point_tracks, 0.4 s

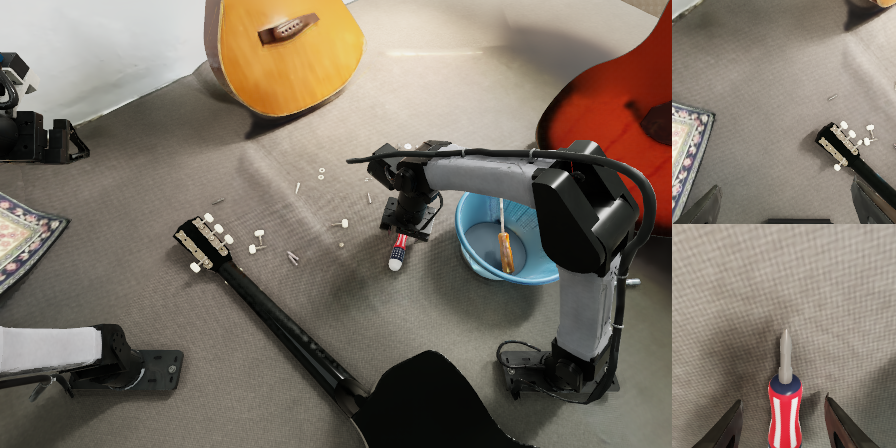R 150 26 799, 3 50 86, 95 26 -18, 57. L -439 -110 548, 1 4 100, 100 -2 -1, 92. Camera 734, -2 -49 -87
0: (410.8, 206.3, 0.696)
1: (386.1, 230.9, 0.806)
2: (419.5, 239.9, 0.792)
10: (-29.7, 128.8, 0.428)
11: (87.2, 151.8, 0.547)
12: (15.4, 153.0, 0.549)

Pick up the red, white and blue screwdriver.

0: (410.7, 207.2, 0.698)
1: (386.4, 231.7, 0.808)
2: (419.3, 240.6, 0.794)
